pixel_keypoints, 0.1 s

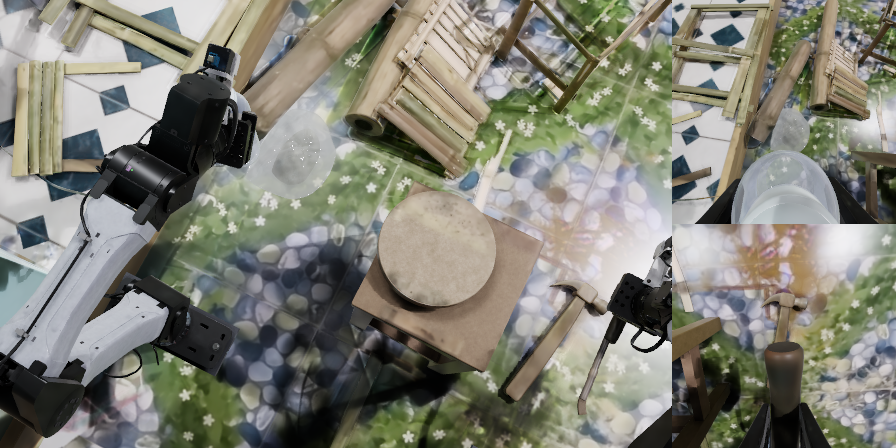R 474 131 1048, 9 10 99, 87 47 -13, 23. L -148 -153 900, 17 -47 86, 96 28 -4, 59. Camera 1363, 0 -24 -97

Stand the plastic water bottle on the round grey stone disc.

R815636540782627534792637537 L385380484445350481400321485
